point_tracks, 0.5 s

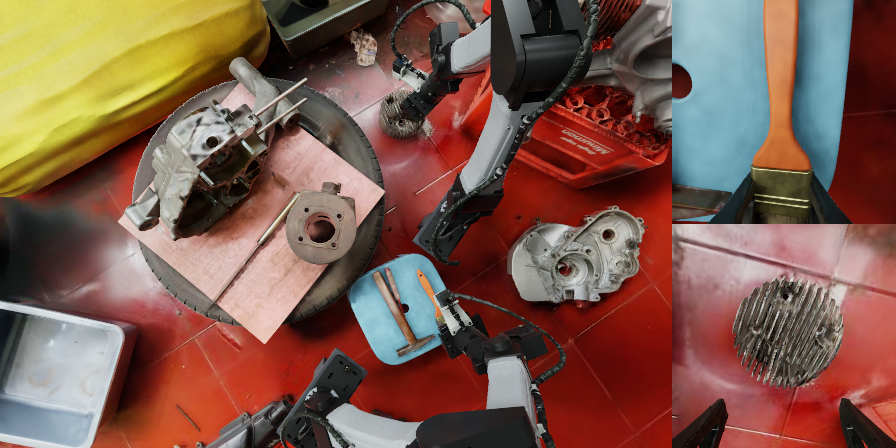R 215 -317 882, -14 -1 99, 69 -72 9, 82. L 270 238 810, -15 -11 98, 88 -46 8, 35. Camera 971, 0 -12 -99
0: (436.5, 87.0, 0.763)
1: (403.9, 118.4, 0.877)
2: (429.3, 92.0, 0.886)
10: (473.6, 344.0, 0.692)
11: (456.1, 315.7, 0.812)
12: (436.7, 326.7, 0.808)

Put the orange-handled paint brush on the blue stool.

0: (436.5, 87.0, 0.763)
1: (403.8, 118.5, 0.877)
2: (429.4, 91.9, 0.886)
10: (472.6, 341.8, 0.699)
11: (458.1, 312.4, 0.819)
12: (434.7, 325.7, 0.815)
